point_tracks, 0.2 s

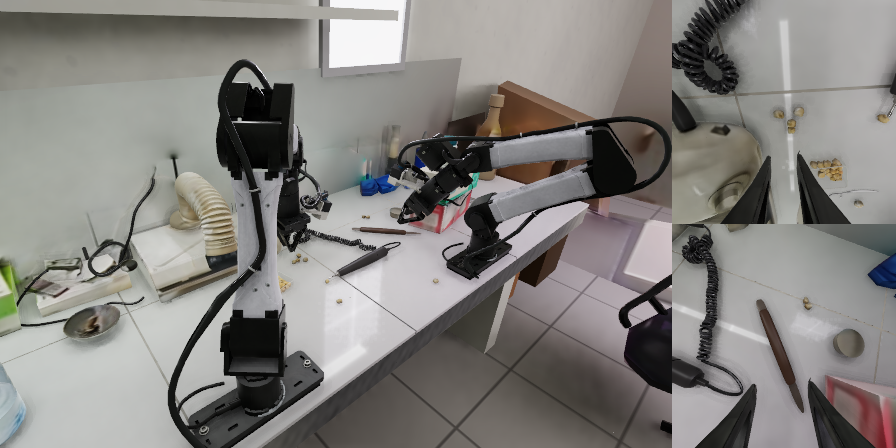R 183 -23 998, -54 52 66, 47 -46 75, 49. L -111 47 881, -1 84 54, 60 44 -67, 24. Camera 519, 2 -88 -48
0: (437.4, 189.2, 0.918)
1: (400.4, 221.4, 0.972)
2: (409.2, 209.8, 1.024)
10: (285.6, 199.2, 0.816)
11: (293.4, 248.6, 0.866)
12: (283.8, 239.6, 0.896)

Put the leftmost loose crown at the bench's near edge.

0: (437.4, 189.2, 0.918)
1: (400.5, 221.4, 0.972)
2: (409.2, 209.9, 1.023)
10: (289.5, 203.6, 0.826)
11: (296.8, 252.8, 0.874)
12: (287.2, 244.1, 0.903)
